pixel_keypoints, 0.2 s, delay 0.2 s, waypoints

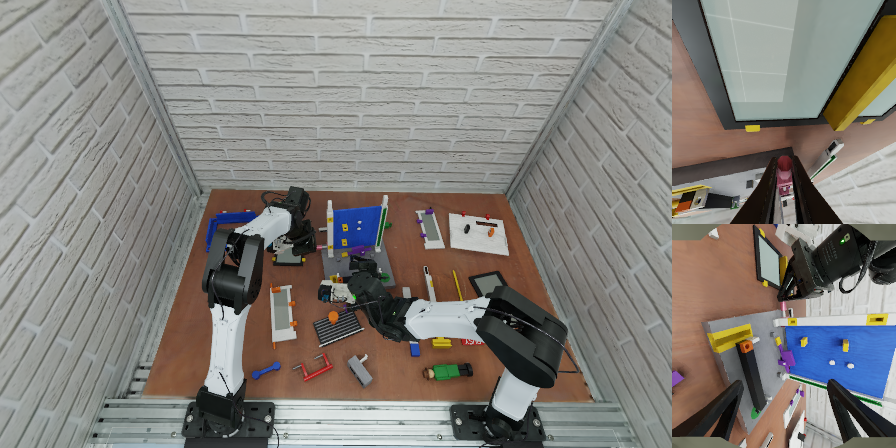R 47 136 899, -26 -37 89, 6 -93 -37, 88. L -75 73 1040, 30 41 86, -13 -88 47, 13. Camera 897, 1 -62 -78

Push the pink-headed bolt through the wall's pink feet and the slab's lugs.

R533612500516602502519546498 L466512502481529499482539505
